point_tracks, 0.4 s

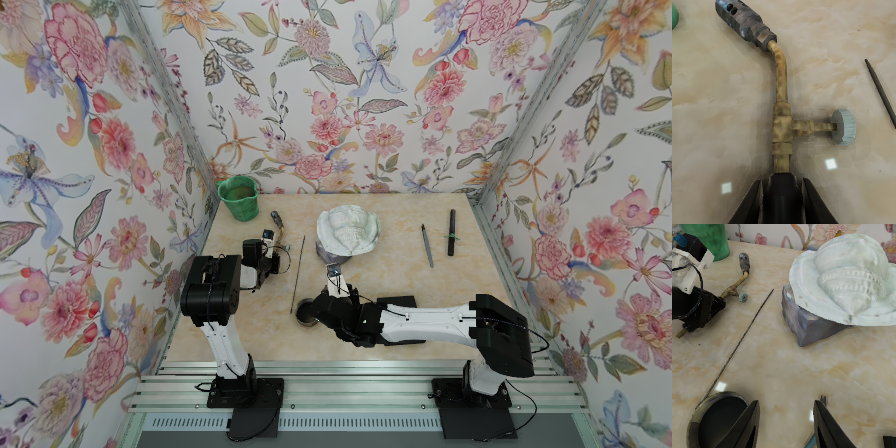R -7 183 813, -22 -32 92, 96 -21 16, 37. L -236 119 1049, 12 -17 98, 98 16 -10, 25. Camera 901, 0 -64 -77
0: (343.8, 312.5, 0.702)
1: (324.1, 289.7, 0.809)
2: (343.2, 284.8, 0.818)
10: (260.4, 266.3, 0.932)
11: (278.7, 257.0, 1.047)
12: (267.0, 254.9, 1.051)

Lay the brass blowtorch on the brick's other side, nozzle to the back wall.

0: (343.9, 312.5, 0.702)
1: (324.3, 289.6, 0.809)
2: (343.0, 284.8, 0.817)
10: (261.0, 266.9, 0.933)
11: (277.0, 256.6, 1.048)
12: (271.9, 255.7, 1.051)
